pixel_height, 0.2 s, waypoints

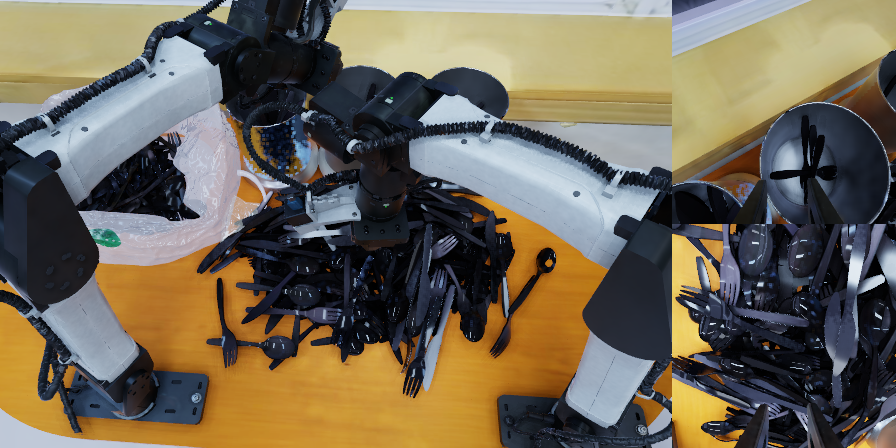R 36 580 304, -7 100 0, -8 0 100, 24. L -20 491 542, 44 64 63, 83 -1 -56, 26. Camera 711, -2 87 49, 100 2 0

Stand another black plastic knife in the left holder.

R359229133500504500501 L299056261497501503501
